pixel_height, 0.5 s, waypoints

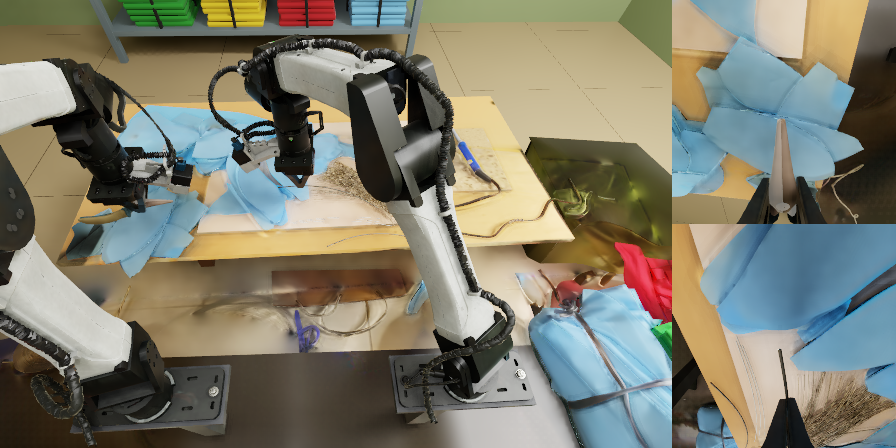R -61 509 472, 4 100 -4, -1 4 100, 1. L -340 487 396, -2 100 9, 10 9 -99, 19. Camera 586, 2 81 59, 100 -2 0

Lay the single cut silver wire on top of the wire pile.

R340159086503529503499 L198208091515506505481
